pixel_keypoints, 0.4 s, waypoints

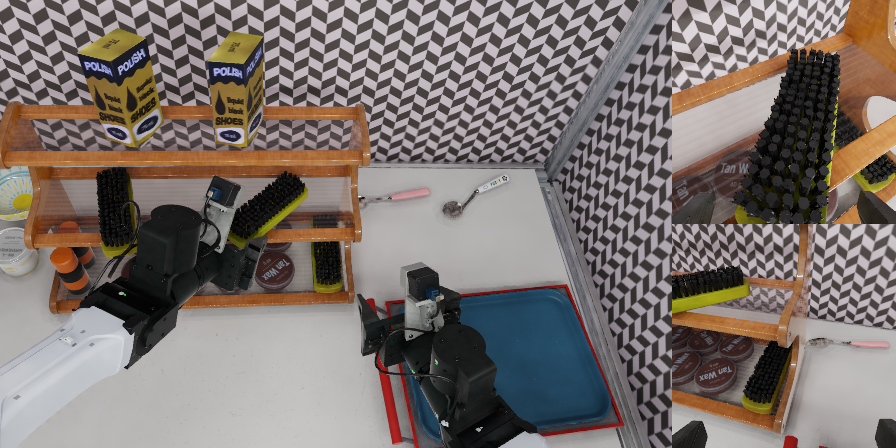R 80 98 800, -34 -62 71, 94 -23 25, 92. L -144 11 832, 35 -38 86, 89 41 -18, 80. Camera 895, 9 -55 -83

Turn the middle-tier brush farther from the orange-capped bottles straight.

R594706501518620500593589501 L364556521437524519382484518
